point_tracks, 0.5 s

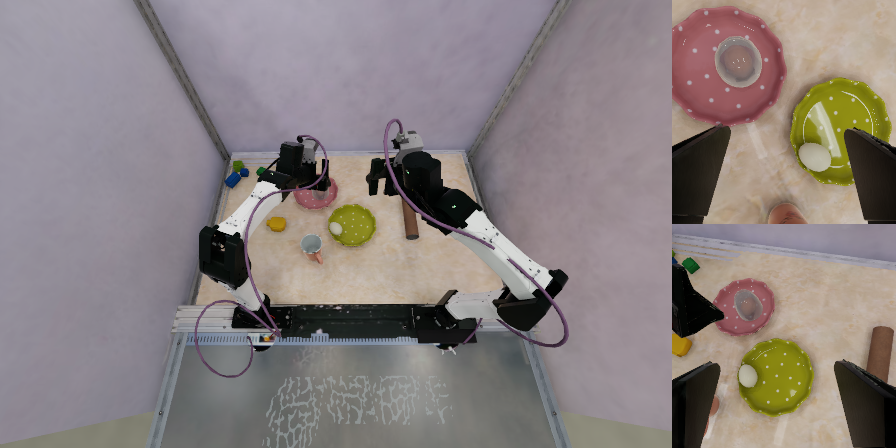R 133 -138 743, -30 -61 73, 95 -20 23, 86. L -67 -153 940, 41 -30 86, 91 20 -37, 86. Camera 965, -3 -49 -87
0: (405.1, 197.8, 0.655)
1: (366.1, 177.6, 0.731)
2: (401.0, 171.4, 0.755)
10: (298.9, 186.7, 0.837)
11: (330.6, 182.7, 0.921)
12: (303.9, 178.5, 0.960)

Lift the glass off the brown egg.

10: (310.2, 171.2, 0.952)
11: (332.5, 177.9, 1.058)
12: (307.8, 171.6, 1.080)
